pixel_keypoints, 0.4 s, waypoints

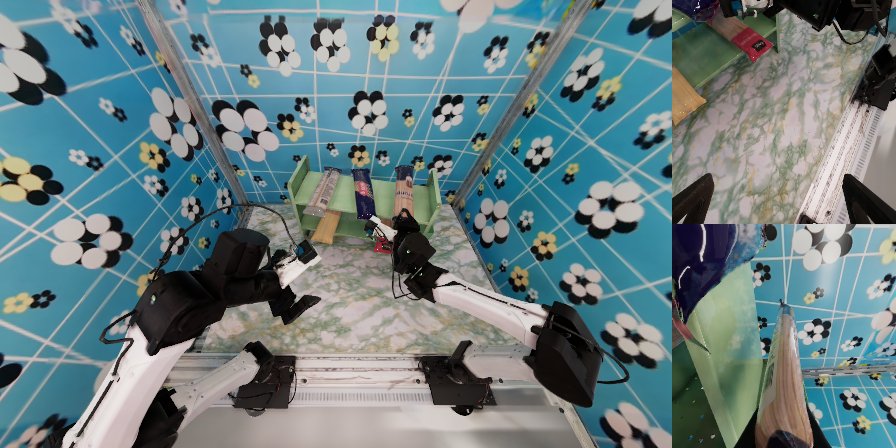R 216 -30 636, 20 -78 59, 4 -60 -80, 24. L -69 136 458, 63 17 76, 50 66 -56, 93. Camera 794, -1 -64 -77

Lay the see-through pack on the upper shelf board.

R565538529565496516566490549 L425592511482620508461557513
